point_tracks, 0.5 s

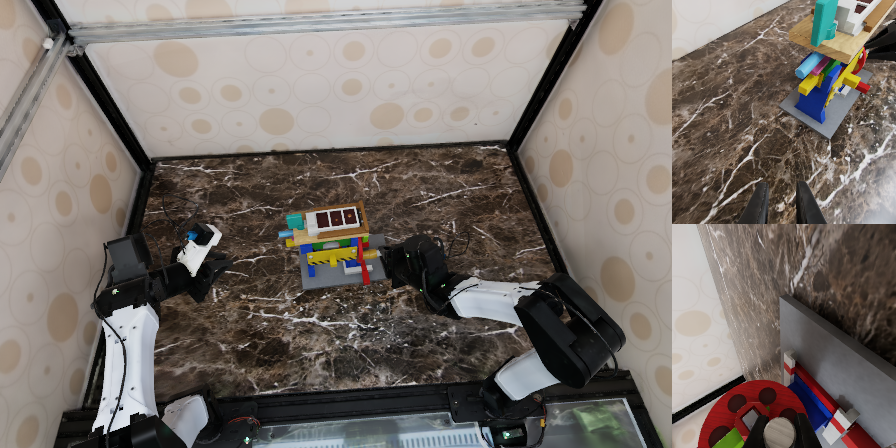R 118 70 969, -43 -29 85, 8 93 36, 15. L -233 77 814, 59 -23 77, 72 58 -38, 19. Camera 927, 0 -54 -84
0: (413.4, 271.7, 0.866)
1: (383.8, 246.0, 0.962)
2: (384.3, 259.0, 0.975)
10: (170.0, 281.4, 0.721)
11: (229.1, 267.2, 0.807)
12: (217.4, 255.6, 0.821)

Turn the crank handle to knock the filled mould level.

0: (407.4, 284.6, 0.867)
1: (375.1, 251.3, 0.945)
2: (374.1, 262.4, 0.962)
10: (170.0, 281.4, 0.721)
11: (229.1, 267.2, 0.807)
12: (217.5, 255.6, 0.821)
